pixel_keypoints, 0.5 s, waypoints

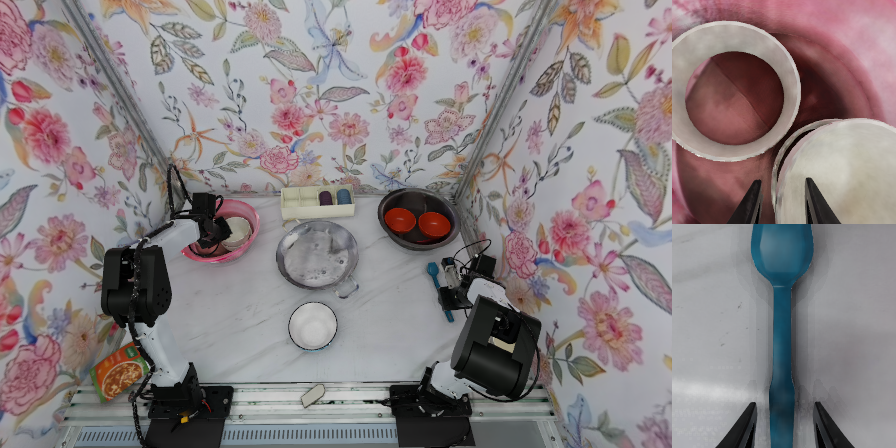R 345 232 899, -3 32 95, 99 -12 8, 42. L -400 40 993, -13 15 98, 85 -49 19, 31. Camera 872, 0 -64 -77

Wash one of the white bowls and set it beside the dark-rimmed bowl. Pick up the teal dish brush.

R625613519600620515616617515 L374511500390513499379522501
